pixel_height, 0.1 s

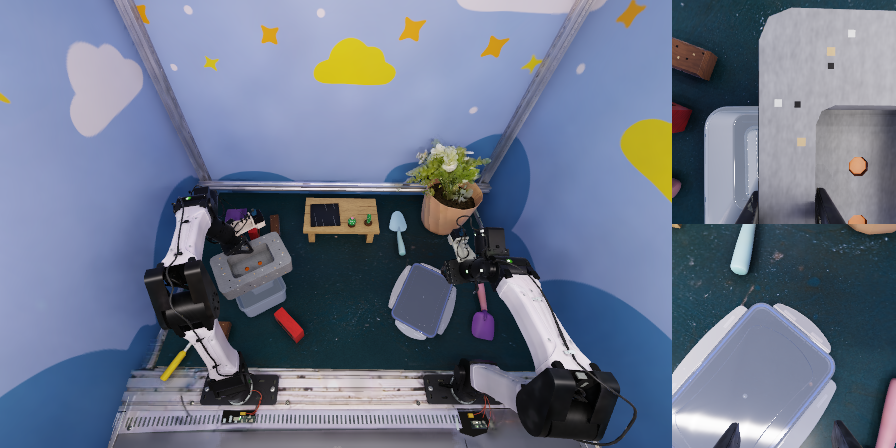R 364 717 410, -8 87 49, 98 -1 18, 48. L -262 722 488, 39 90 19, 50 -3 -86, 27. Camera 880, 2 78 63, 100 -2 0

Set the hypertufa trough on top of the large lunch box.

R452270163500500500499 L248249146500500500473
